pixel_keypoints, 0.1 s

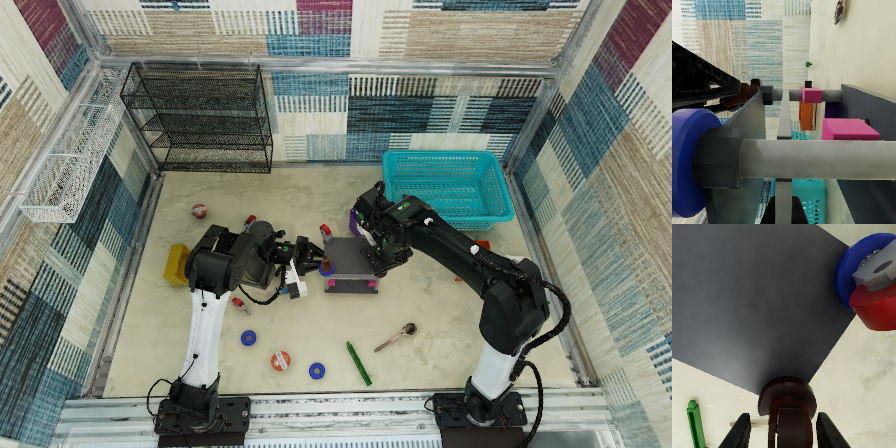R 105 100 957, -7 46 89, 89 -38 26, 40. L -16 94 1033, 99 14 -8, -1 57 82, 6. Camera 982, 1 -57 -82

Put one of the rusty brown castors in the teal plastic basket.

R553531503532570502557553503 L449548503494559503494554509
